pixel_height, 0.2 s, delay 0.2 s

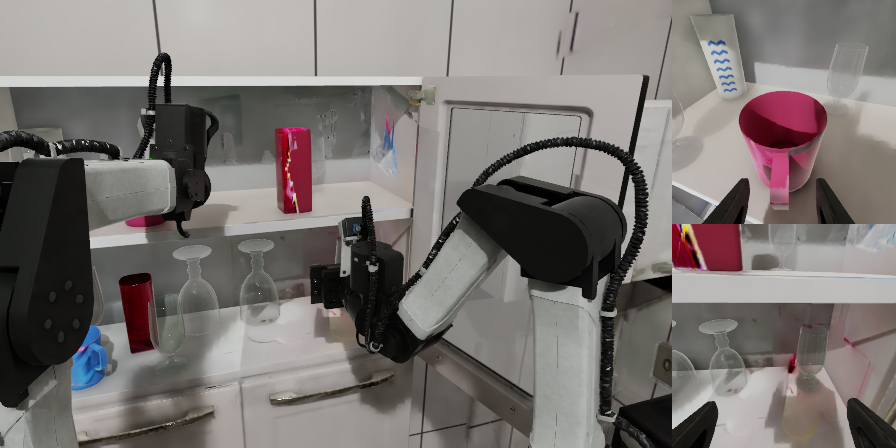R 11 317 739, -22 0 98, 98 -2 22, 89. L -291 168 702, -57 21 80, 82 0 58, 46. Camera 528, 0 31 95, 100 0 0

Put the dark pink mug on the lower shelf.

R324215315494480496499 L153190359500501500499
